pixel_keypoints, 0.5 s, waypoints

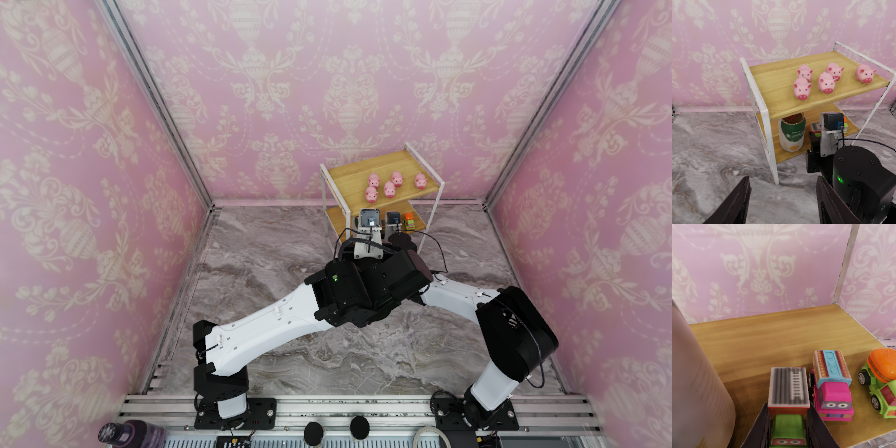R 154 22 909, -10 -56 82, 99 -10 6, 26. L 59 37 620, 1 -50 87, 100 1 0, 49. Camera 906, -1 -63 -77

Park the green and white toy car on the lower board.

R558548504545512505551511503 L533582500546526500510525500
